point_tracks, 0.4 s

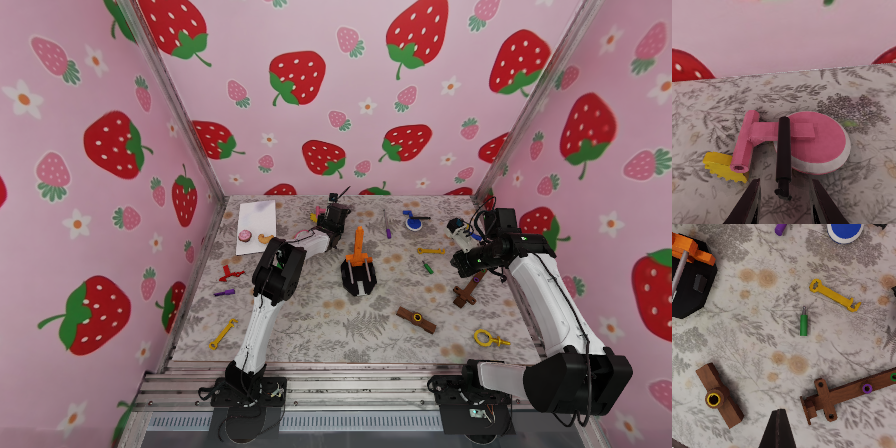R 343 112 785, -22 26 94, 89 -33 30, 0. L -28 -27 1082, -9 -34 94, 99 7 12, 34. Camera 886, -1 -63 -78
0: (485.3, 256.4, 0.673)
1: (452.0, 263.9, 0.782)
2: (457.3, 261.3, 0.788)
10: (331.2, 227.8, 0.970)
11: (335.8, 217.7, 1.085)
12: (322.2, 216.7, 1.079)

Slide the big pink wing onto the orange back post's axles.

0: (485.3, 256.5, 0.673)
1: (452.0, 264.0, 0.782)
2: (457.3, 261.4, 0.788)
10: (331.0, 226.1, 0.986)
11: (335.5, 216.4, 1.102)
12: (322.2, 215.4, 1.096)
